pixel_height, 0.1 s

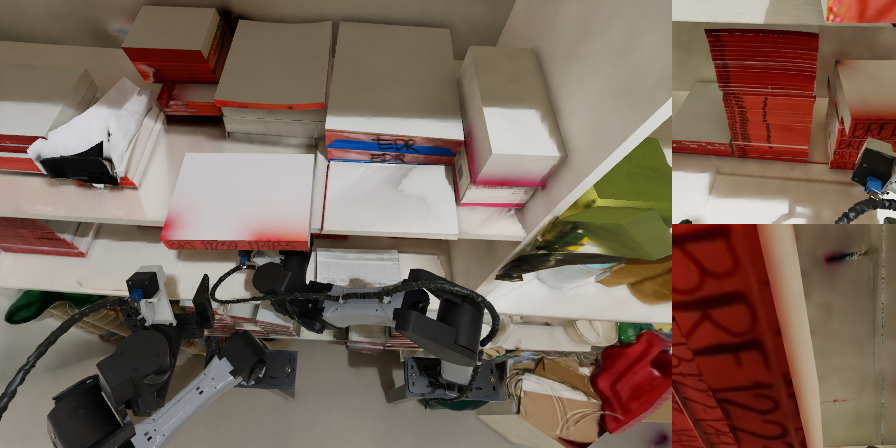R -79 697 375, 1 12 99, 19 -98 11, 77. L -257 576 203, -4 28 96, 100 0 5, 82. Camera 887, 1 87 48, 100 -1 0

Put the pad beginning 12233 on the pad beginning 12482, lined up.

R301231188499510545501 L180283312500500500501
